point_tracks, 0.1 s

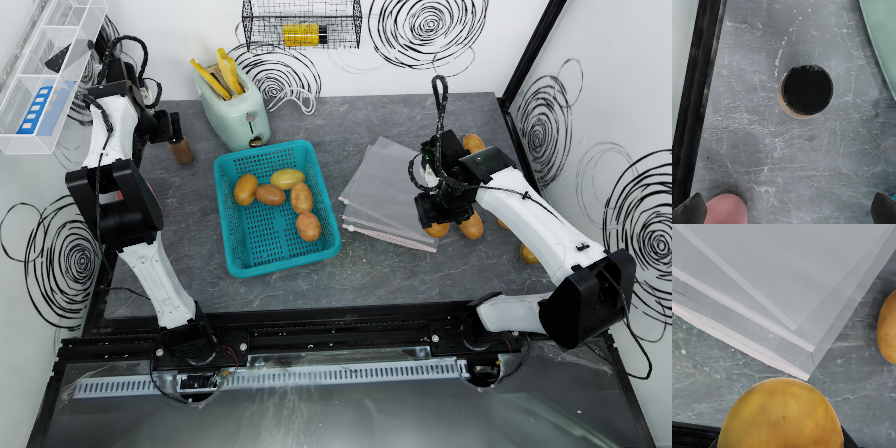R 213 -14 856, -6 29 95, 98 -18 12, 55. L -437 -208 958, -11 10 99, 97 -22 13, 91. Camera 901, 1 -49 -87
0: (451.8, 198.1, 0.742)
1: (416.6, 220.7, 0.852)
2: (448.9, 214.6, 0.861)
10: (139.5, 122.0, 0.839)
11: (181.4, 135.0, 0.965)
12: (134.9, 143.6, 0.950)

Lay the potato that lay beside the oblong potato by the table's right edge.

0: (469.3, 206.5, 0.748)
1: (438.3, 224.2, 0.861)
2: (454.6, 221.8, 0.866)
10: (139.5, 122.0, 0.839)
11: (181.4, 135.0, 0.965)
12: (135.0, 143.6, 0.950)
